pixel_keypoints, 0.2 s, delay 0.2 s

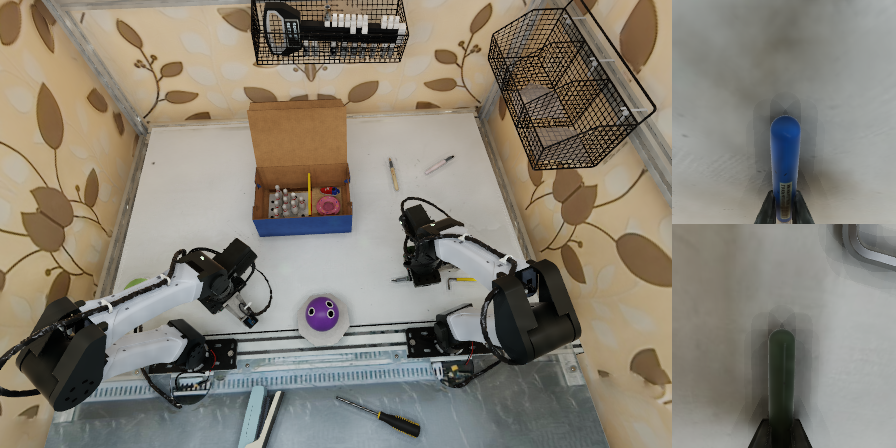R 209 138 919, 0 47 88, 17 87 -47, 11. L -285 180 897, -19 31 93, -67 65 -35, 11. Camera 889, -1 -48 -88

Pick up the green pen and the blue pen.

R597524497584547496587558500 L395578485395598486402587484
